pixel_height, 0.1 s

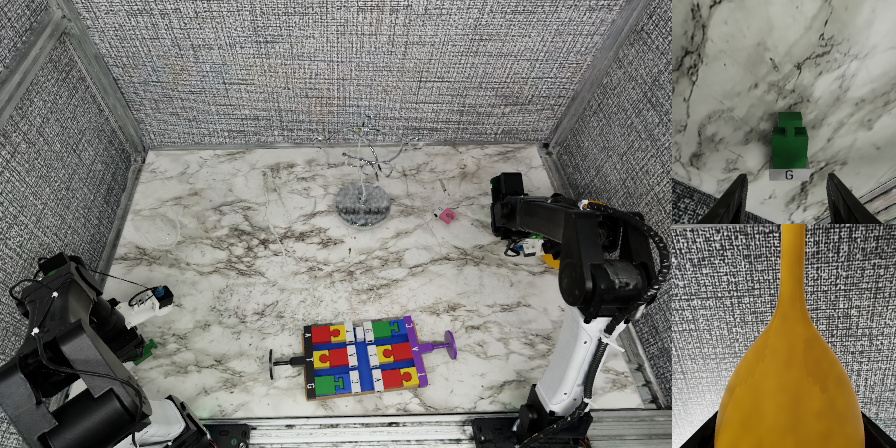R 521 715 480, 99 13 2, -2 -6 100, 79. L -400 787 258, 0 100 0, 66 0 -75, 54. Camera 844, 0 82 57, 100 0 0

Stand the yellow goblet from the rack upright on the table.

R587231124494501498490 L130344056500500500499
